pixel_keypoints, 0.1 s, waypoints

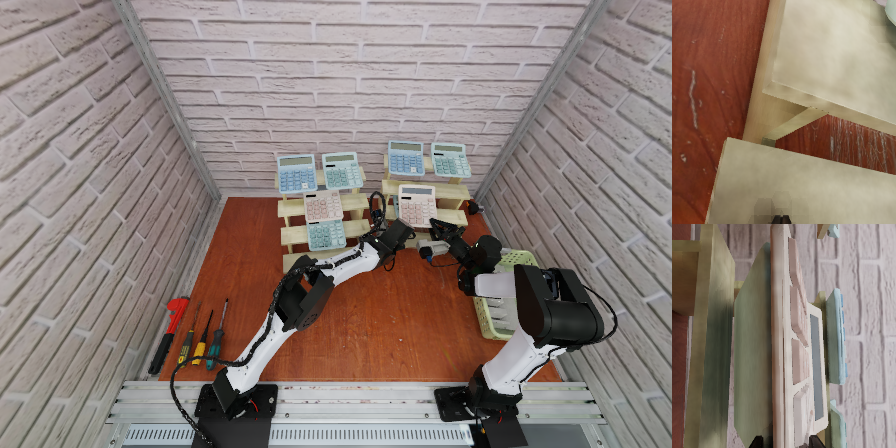R 311 -2 810, -51 -68 53, 1 -62 -78, 19. L 185 48 887, 23 -17 96, 91 -30 -28, 0. Camera 799, 1 -63 -78

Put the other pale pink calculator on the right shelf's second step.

R623541508593506503596497513 L548540515551529517546531515
